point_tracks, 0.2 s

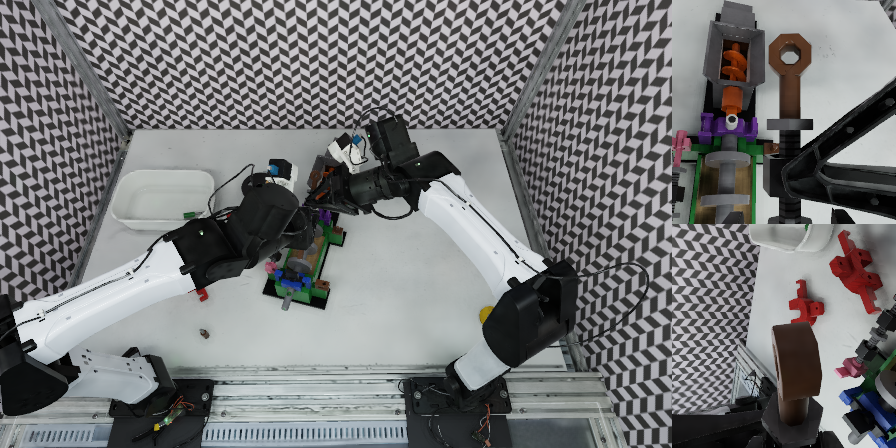R -36 -42 743, -85 21 49, 53 24 81, 22. L -59 -17 733, 40 -30 87, 91 9 -39, 39. Camera 880, 1 -52 -85
0: (373.5, 185.1, 0.684)
1: (310.5, 198.5, 0.726)
2: (323.2, 204.7, 0.760)
10: (269.2, 235.6, 0.629)
11: (318.6, 216.2, 0.721)
12: (290.9, 213.6, 0.745)

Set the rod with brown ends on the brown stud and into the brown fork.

0: (373.5, 185.1, 0.684)
1: (313.9, 200.2, 0.735)
2: (319.9, 203.2, 0.751)
10: (270.8, 235.5, 0.633)
11: (320.7, 216.8, 0.725)
12: (293.0, 213.8, 0.749)
